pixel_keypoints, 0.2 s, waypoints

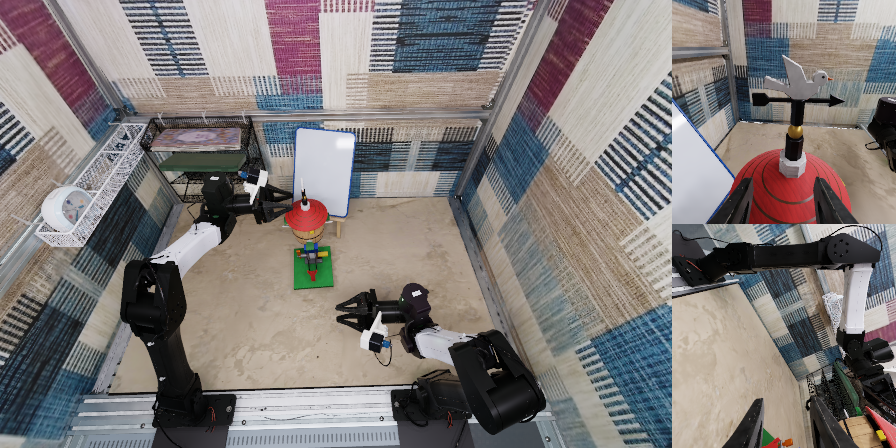R 13 228 747, -100 3 -2, -2 -91 -42, 30. L -132 -63 815, 100 -7 5, 8 77 -64, 44. Camera 902, -1 -62 -78

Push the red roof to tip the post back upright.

R552631500505643498505624502 L408472493452481490453453496
